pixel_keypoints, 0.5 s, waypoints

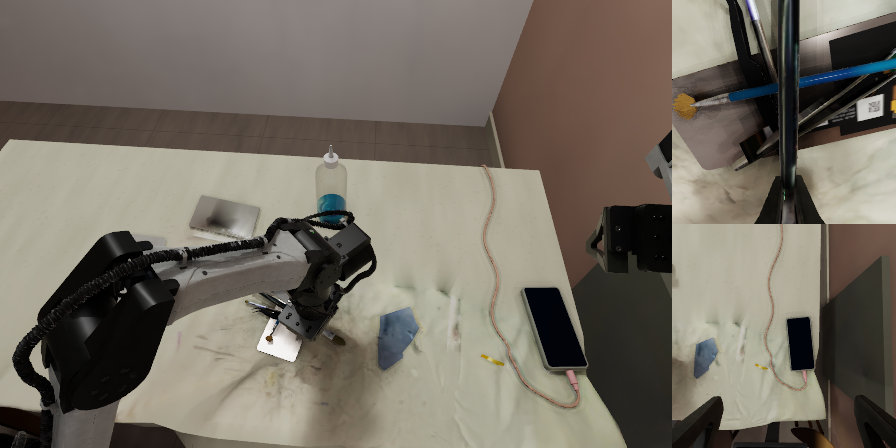R 349 28 471, 4 14 99, 100 6 -5, 94. L -40 177 725, -3 56 83, 55 -68 48, 9. Camera 716, 0 -60 -80

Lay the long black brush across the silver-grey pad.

L435529485454566490445576503
